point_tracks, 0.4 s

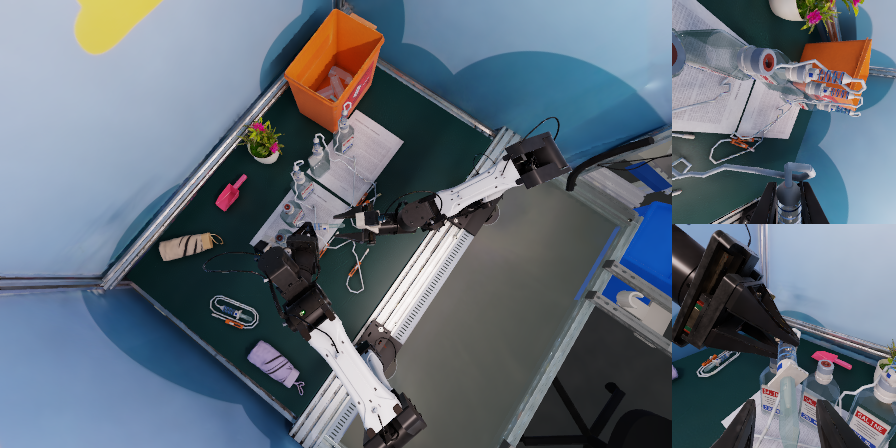R 7 7 721, -100 6 2, -6 -99 16, 40. L -70 12 709, 7 -70 71, -3 -71 -70, 17. Camera 941, 0 -18 -98
0: (385.5, 223.8, 0.719)
1: (339.2, 238.2, 0.716)
2: (337.9, 215.1, 0.725)
10: (300.7, 267.3, 0.623)
11: (307.5, 223.3, 0.695)
12: (309.0, 233.8, 0.722)

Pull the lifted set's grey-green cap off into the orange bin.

0: (385.8, 223.5, 0.715)
1: (339.2, 237.9, 0.710)
2: (337.9, 214.8, 0.720)
10: (300.6, 267.0, 0.625)
11: (307.7, 225.7, 0.703)
12: (308.5, 231.3, 0.717)
